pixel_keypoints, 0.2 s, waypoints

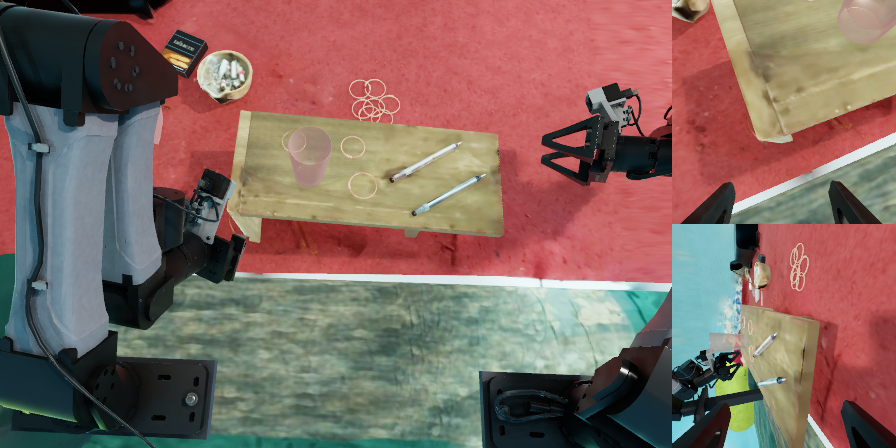R 349 -121 770, -90 -14 42, 38 25 89, 82. L -174 14 728, 26 -26 93, 91 38 -14, 69. Camera 848, -2 -30 -96

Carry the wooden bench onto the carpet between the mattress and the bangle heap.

done
